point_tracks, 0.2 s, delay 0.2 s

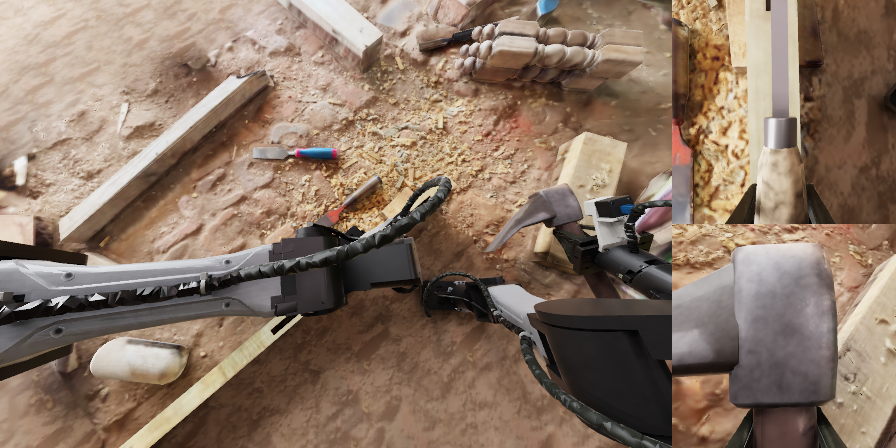R 506 17 443, 8 -47 88, 92 -31 -25, 34. L 75 55 434, 39 -5 92, 62 75 -23, 30. Camera 568, -2 -23 -97
0: (636.0, 268.1, 0.337)
1: (554.0, 235.3, 0.450)
2: (584.1, 227.8, 0.436)
10: (353.3, 262.3, 0.324)
11: (378.9, 259.2, 0.429)
12: (363.4, 240.8, 0.440)

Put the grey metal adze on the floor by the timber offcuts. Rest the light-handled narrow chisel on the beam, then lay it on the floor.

0: (613.0, 275.5, 0.349)
1: (544.7, 239.9, 0.457)
2: (554.9, 237.2, 0.454)
10: (352.0, 264.2, 0.338)
11: (370.4, 253.9, 0.448)
12: (364.5, 246.8, 0.452)
